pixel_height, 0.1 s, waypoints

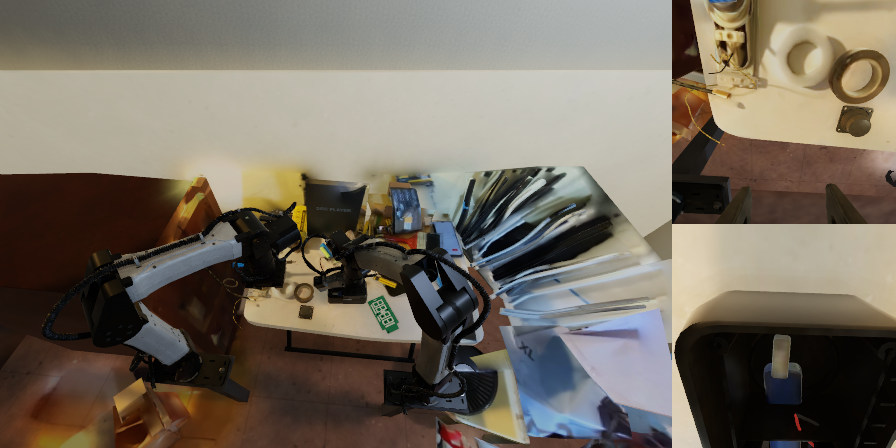R 67 810 370, 0 100 1, -5 -1 100, 23. L -161 690 330, 0 100 0, 100 0 1, 45. Camera 826, 2 79 62, 100 -2 0

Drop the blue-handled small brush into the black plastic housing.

R354285064498505500499 L270286136499500499501
